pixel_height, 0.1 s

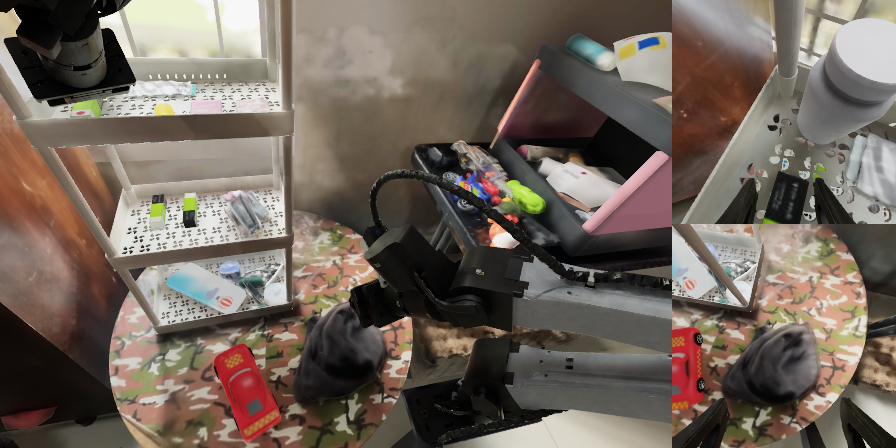R 119 493 304, -25 83 50, 90 1 44, 80. L -313 226 428, -46 68 57, 77 0 63, 42. Camera 745, 7 72 69, 99 -10 0

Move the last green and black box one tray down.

R374295251500500500501 L083090521502501497492
